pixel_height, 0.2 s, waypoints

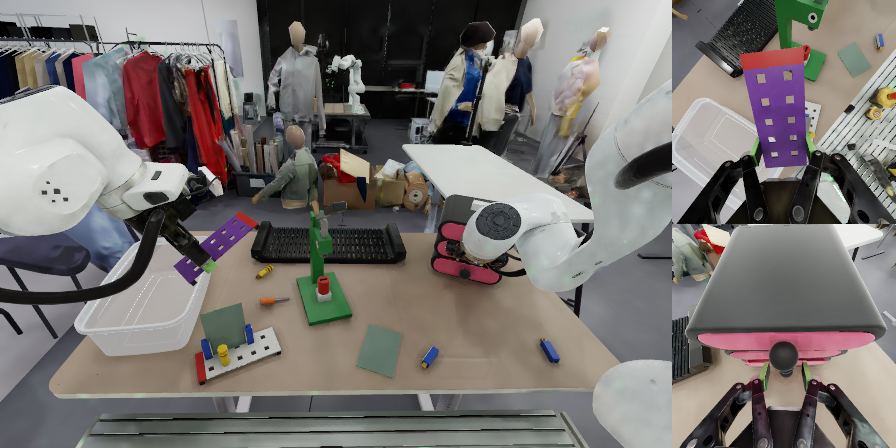R 387 499 682, 28 71 65, 92 -1 -39, 52. L -255 366 481, 29 91 30, 72 0 -69, 71. Camera 589, 1 50 86, 100 -2 0

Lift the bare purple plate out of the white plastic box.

R470259090500500500499 L202259224500500500460
